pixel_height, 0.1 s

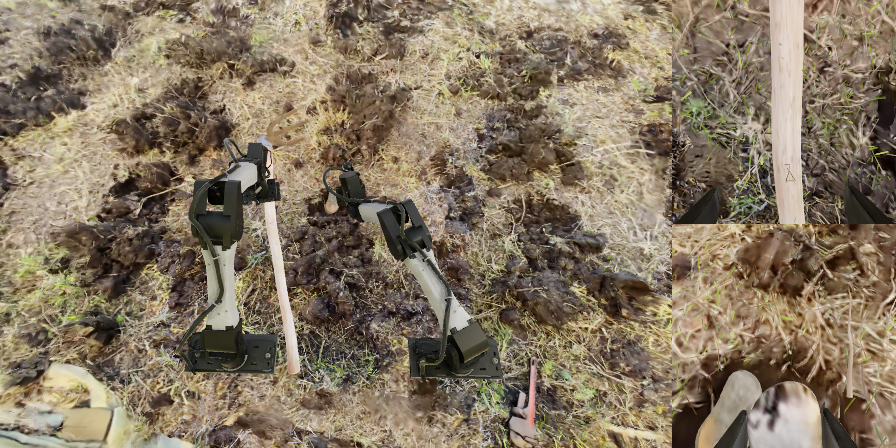R 27 1110 770, -14 63 76, 98 0 18, 43. L -250 1019 667, -4 97 25, 99 1 15, 75. Camera 1170, -1 87 49, 100 1 0

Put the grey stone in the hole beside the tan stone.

R348193035497499499457 L264200152500500500499
